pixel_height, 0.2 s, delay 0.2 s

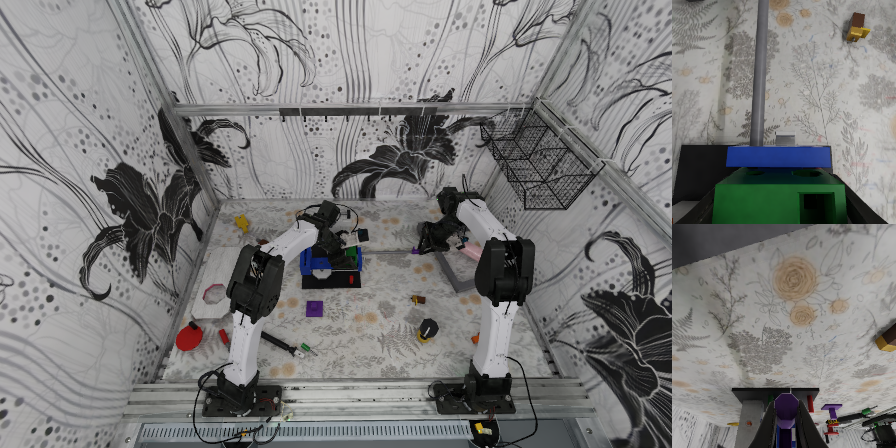R 286 793 549, -38 92 -2, 3 -1 -100, 16. L 48 798 524, 62 79 3, 3 1 -100, 66. Camera 895, 0 77 64, 100 1 0

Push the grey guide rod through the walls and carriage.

R421250103500500500484 L352257097500500500459
